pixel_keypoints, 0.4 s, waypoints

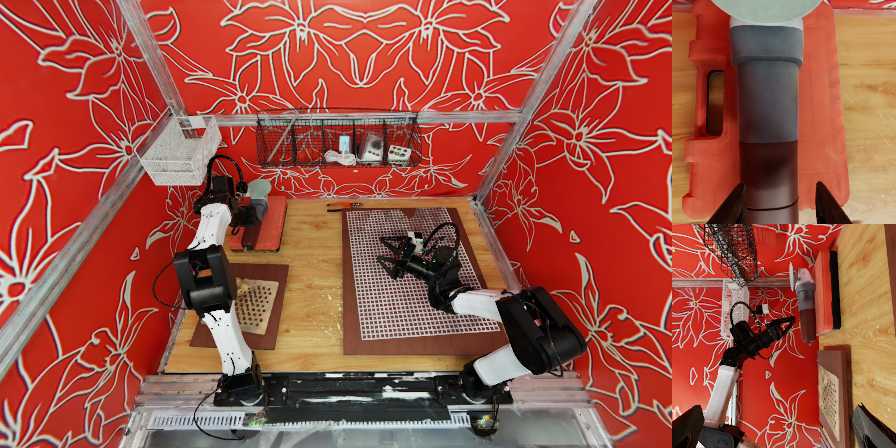R 140 79 822, -85 -38 37, 2 68 74, 92. L -307 -15 970, 9 14 99, 100 -1 -9, 43. Camera 872, -1 -65 -76

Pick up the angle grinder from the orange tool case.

R584565499548523503544554495 L397480498422487500402485499
